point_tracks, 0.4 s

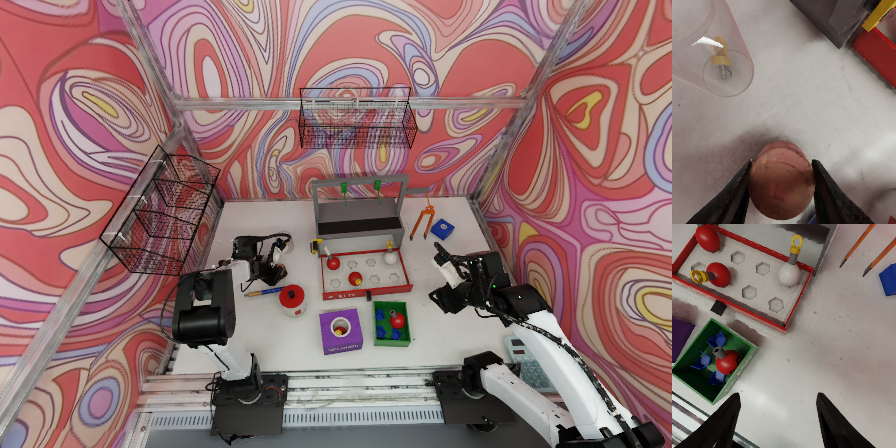R 297 188 774, -28 16 95, 86 -40 32, 63. L -205 166 980, 35 16 92, 81 43 -39, 51. Camera 891, -1 -64 -77
0: (473.1, 294.4, 0.660)
1: (430.1, 297.9, 0.761)
2: (451.9, 283.8, 0.787)
10: (258.1, 270.2, 0.870)
11: (286.1, 275.4, 0.966)
12: (271.5, 265.5, 0.994)

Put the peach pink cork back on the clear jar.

0: (473.1, 294.5, 0.660)
1: (429.9, 298.0, 0.761)
2: (452.0, 283.7, 0.788)
10: (255.3, 242.9, 0.828)
11: (284.1, 252.0, 0.926)
12: (269.2, 242.3, 0.953)
